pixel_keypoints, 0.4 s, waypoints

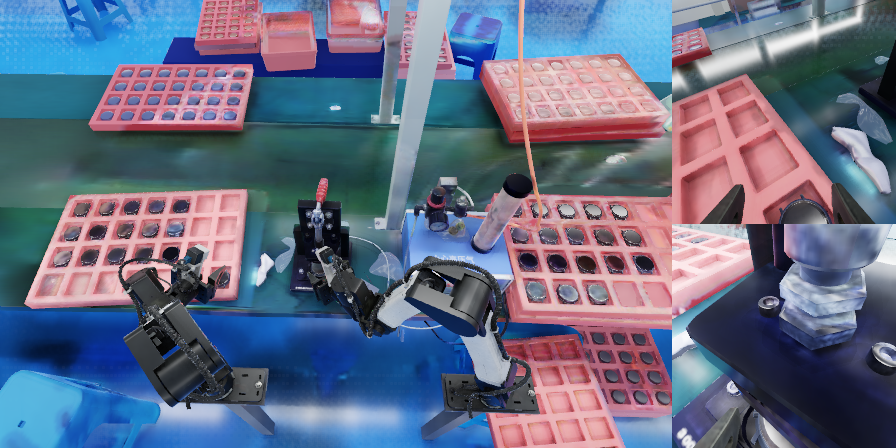R -39 120 1046, -53 -42 73, 82 -47 32, 65. L -313 102 997, 40 -53 75, 88 45 -15, 58. Camera 978, 0 -56 -83

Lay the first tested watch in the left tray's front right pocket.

R519613462479587467509559468 L355559458411538436389525477
